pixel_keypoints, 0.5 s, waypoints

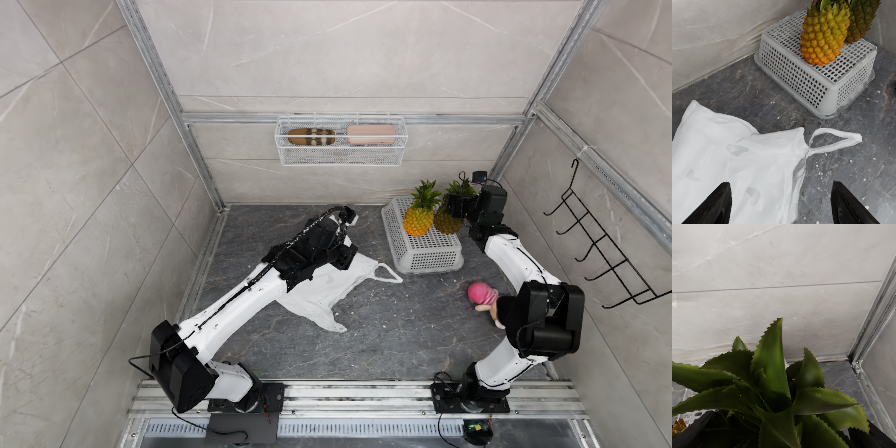R 416 -87 899, 8 -49 87, 100 7 -5, 84. L 29 55 756, 50 -12 86, 78 48 -39, 62. Camera 897, 1 -65 -76

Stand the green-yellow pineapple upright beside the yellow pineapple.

R655504362619471379659475377 L487543500523542498498517502
